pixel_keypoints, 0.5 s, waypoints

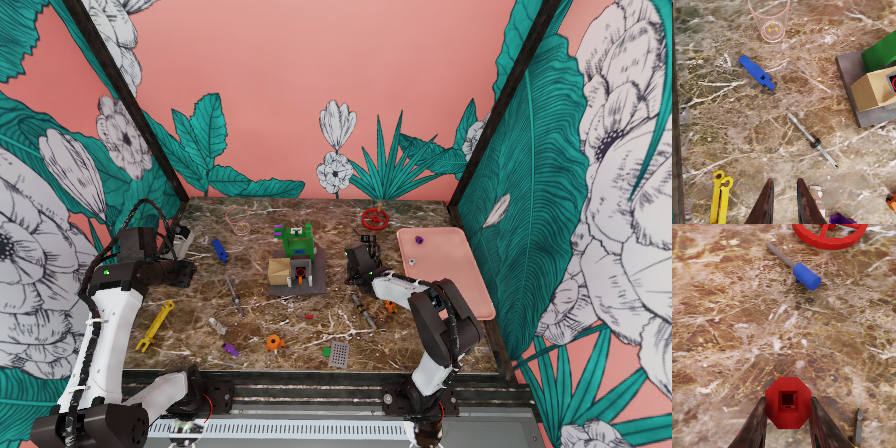R 88 140 985, 2 -8 100, 100 4 -2, 30. L -393 122 778, 8 8 99, 98 16 -10, 18. Camera 910, 2 -63 -78

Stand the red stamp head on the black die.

R526577457521562461528562461 L325573500361569500350565499
